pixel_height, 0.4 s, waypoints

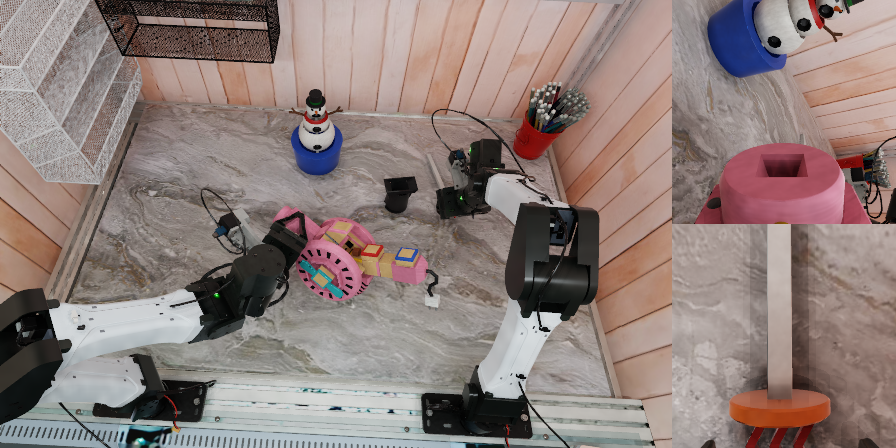R 293 828 532, -7 92 39, 99 1 17, 62. L -70 683 389, 29 29 91, 44 -89 14, 60. Camera 853, 2 86 50, 100 -2 0

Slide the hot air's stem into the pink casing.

R451207023500500499499 L292227170500500500487
